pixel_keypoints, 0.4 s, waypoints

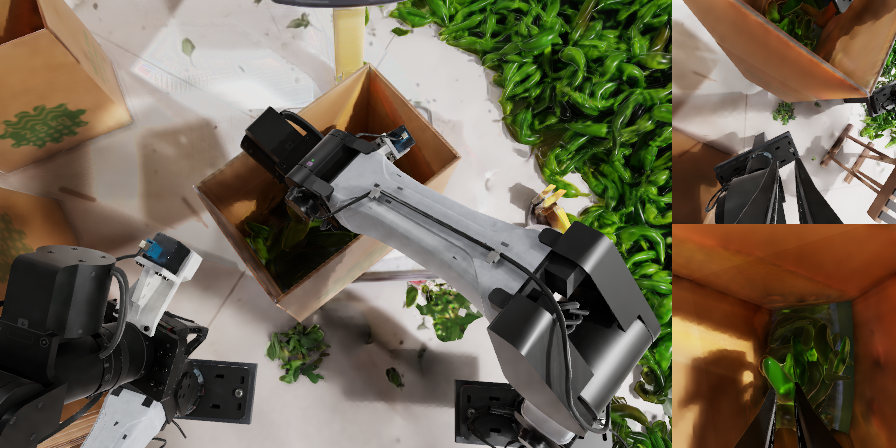R 9 -59 684, 13 -13 98, 56 83 4, 19. L -165 123 536, 38 2 92, 87 34 -36, 19. Camera 905, -4 -29 -96

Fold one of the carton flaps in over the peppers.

R494447498498417498518462498 L270698500368670501346651498
